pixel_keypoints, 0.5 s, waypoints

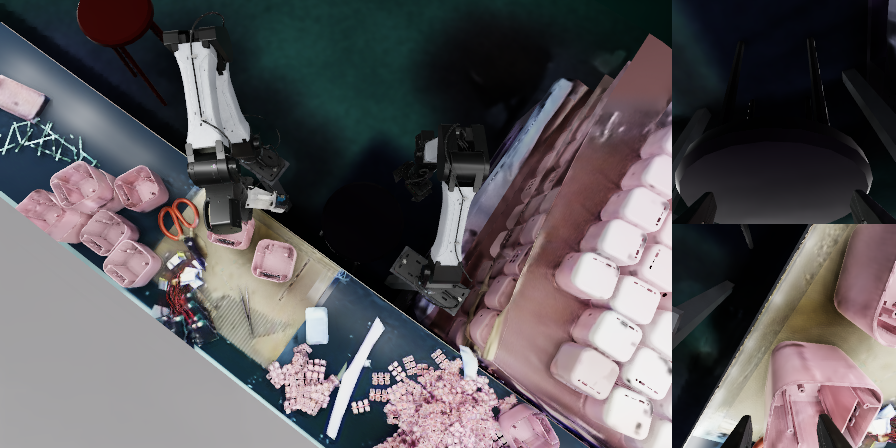R -223 -36 886, 0 26 96, -7 96 -26, 40. L 239 -119 1218, -17 30 94, 62 77 -14, 82. Camera 1728, 0 -16 -99

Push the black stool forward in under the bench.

R466443505466444504475480511 L583425500578463500561433499
